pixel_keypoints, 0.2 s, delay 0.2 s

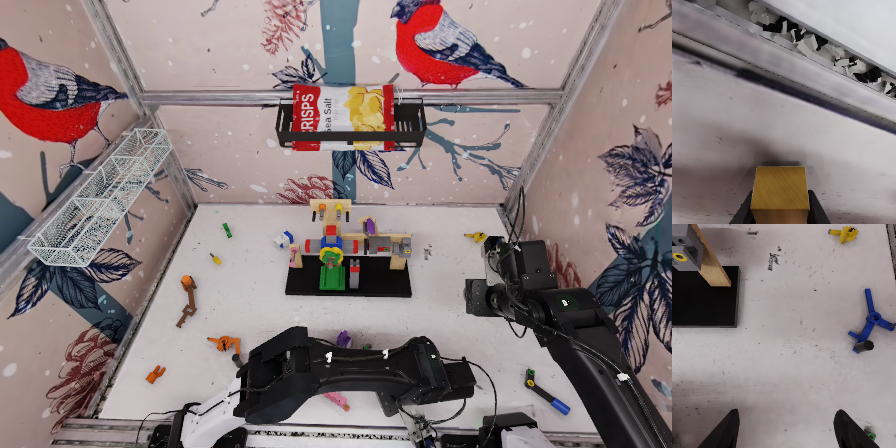R 304 147 668, 4 13 99, 100 1 -4, 59. L 124 378 718, -11 51 86, -92 28 -28, 30. Camera 802, -2 -70 -72

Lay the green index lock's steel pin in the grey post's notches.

R672614500623604500665605500 L571739395553739427567722420
